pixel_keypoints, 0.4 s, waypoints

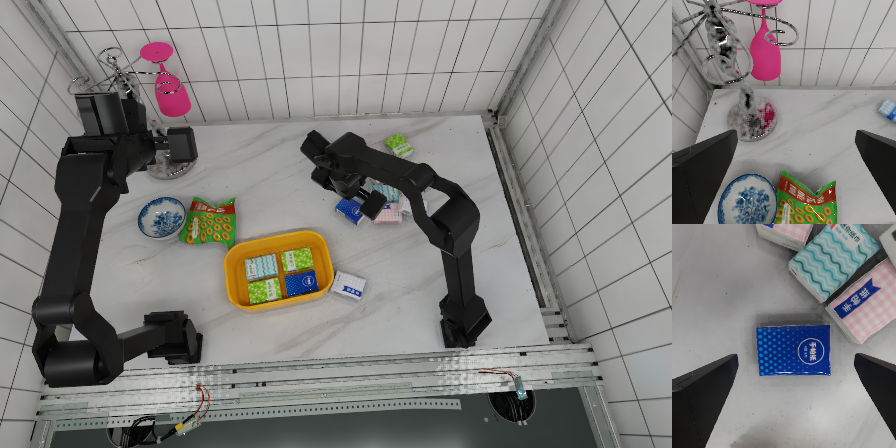R 40 -64 961, 16 25 95, 79 55 -28, 86. L -354 -167 751, -6 -41 91, 100 -6 4, 86. Camera 893, 0 -47 -88

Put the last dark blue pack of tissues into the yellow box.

R509455555500463546531491550 L296396500
